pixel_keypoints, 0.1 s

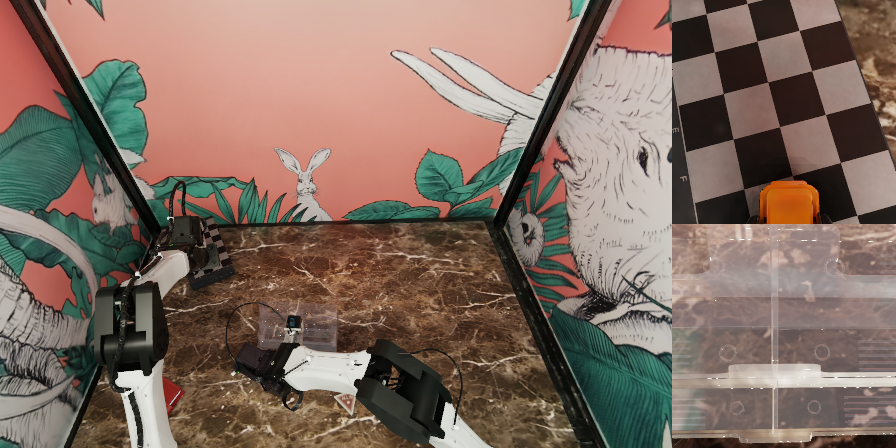R -93 338 890, 8 15 98, 100 2 -8, 87. L -382 102 1048, -13 12 98, 97 -18 15, 24. Camera 893, -2 -69 -73

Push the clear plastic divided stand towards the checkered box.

R456701525441686518485684526 L361554511382554511360560508
